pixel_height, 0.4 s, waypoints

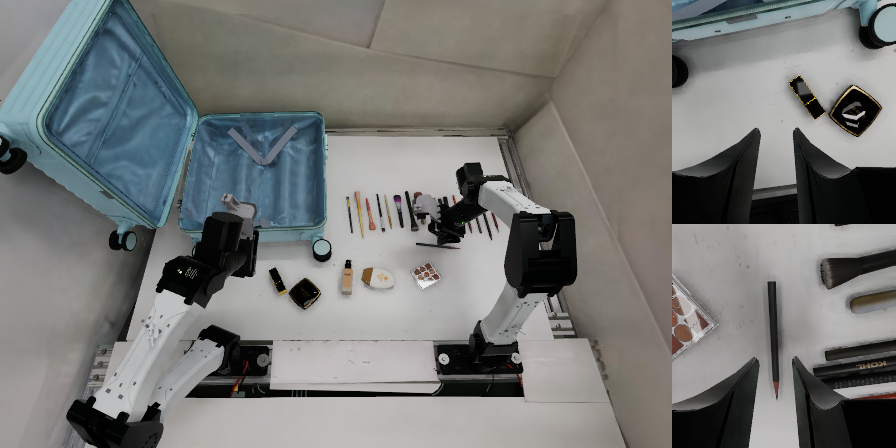R 289 911 492, -45 89 3, 13 3 99, 29. L -210 776 364, 11 74 66, 99 1 -17, 28. Camera 965, 0 86 51, 100 0 0

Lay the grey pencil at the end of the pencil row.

R438239033503500496501 L247259189500500500501
